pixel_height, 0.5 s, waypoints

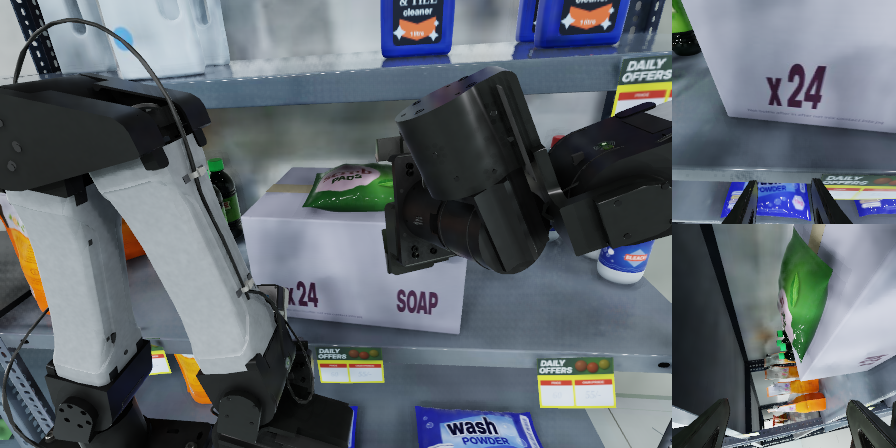R 49 164 398, -32 22 92, 5 98 -21, 84. L -96 392 418, 8 30 95, 100 0 -8, 40. Camera 419, -3 44 90, 100 6 0

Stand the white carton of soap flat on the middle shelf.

R396199254500500499501 L286345027499501500501
